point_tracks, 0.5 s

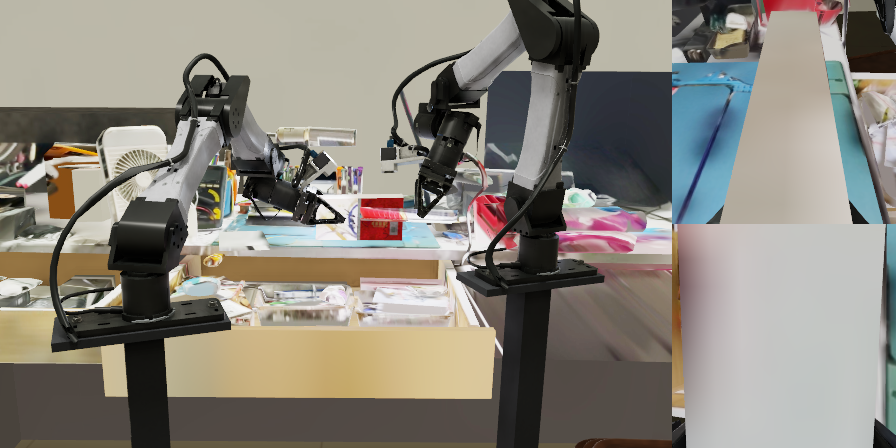R 158 -23 1239, -39 92 0, 7 3 100, 86. L 4 -16 1382, 93 36 9, 0 25 -97, 37. Camera 354, 0 -97 -23
0: (446.4, 152.5, 1.240)
1: (422.8, 210.2, 1.187)
2: (419.5, 213.2, 1.292)
10: (283.7, 195.1, 1.371)
11: (337.9, 219.5, 1.354)
12: (337.8, 212.9, 1.410)

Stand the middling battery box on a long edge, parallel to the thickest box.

0: (446.6, 152.5, 1.240)
1: (422.5, 211.1, 1.207)
2: (420.6, 212.8, 1.273)
10: (282.8, 195.9, 1.371)
11: (337.0, 222.6, 1.337)
12: (336.7, 212.0, 1.428)
